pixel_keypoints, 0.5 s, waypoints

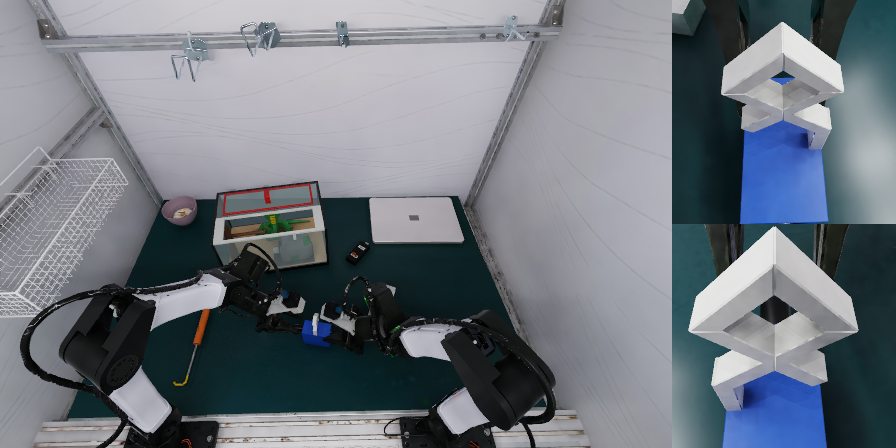R -18 277 828, -83 25 50, 18 -73 66, 36. L -103 255 826, 78 52 35, -20 73 -65, 38. Camera 856, -2 -67 -74

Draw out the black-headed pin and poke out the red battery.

R534655500491674504495649496 L423623513459671513465636519
